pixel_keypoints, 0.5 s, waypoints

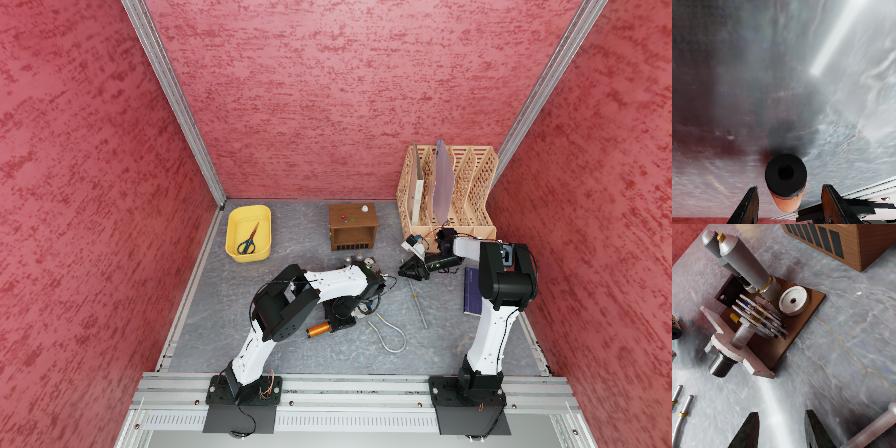R 235 167 965, -83 33 45, 36 -30 88, 30. L -19 312 851, -40 69 60, 35 72 -60, 44. Camera 891, 1 -63 -77

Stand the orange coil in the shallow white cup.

R599557500565576495567564505 L506625513494669511488636516
